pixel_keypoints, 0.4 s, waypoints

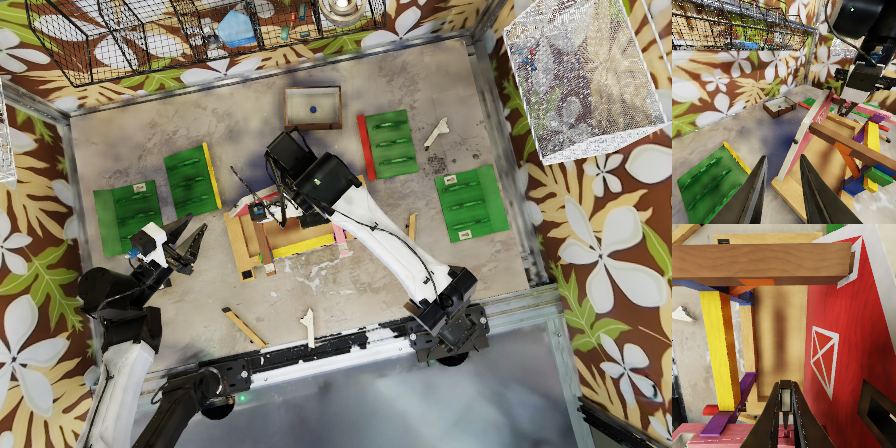R -66 -33 701, -23 15 96, -27 -96 9, 11. L -282 -1 661, 58 -78 24, 81 57 -11, 34. Camera 867, 0 -8 -100

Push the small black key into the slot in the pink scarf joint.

R480456494471482496468470494 L318572500371511500350488500
